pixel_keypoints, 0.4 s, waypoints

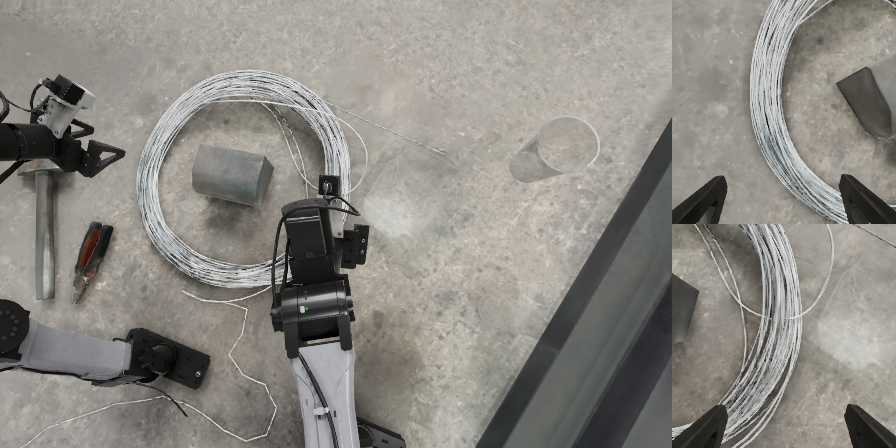R -9 6 559, 9 -37 93, 99 8 -7, 84. L -463 -164 604, 32 -26 91, 80 59 -12, 84. Camera 727, -4 -13 -99

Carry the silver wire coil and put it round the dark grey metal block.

done
